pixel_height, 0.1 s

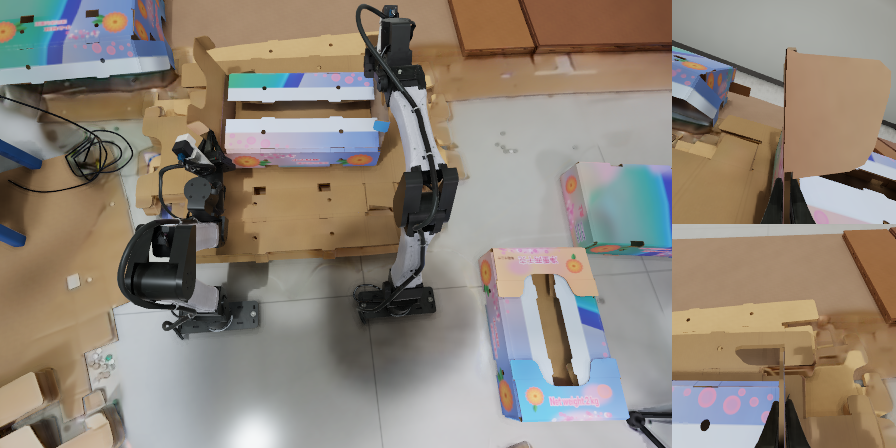R 130 718 726, -4 55 83, 100 1 5, 3. L -283 789 533, -9 -15 98, 94 -35 3, 3. Camera 1017, 3 93 36, 100 -3 0

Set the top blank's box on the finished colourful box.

R388056321502505499497 L212132249503505500497
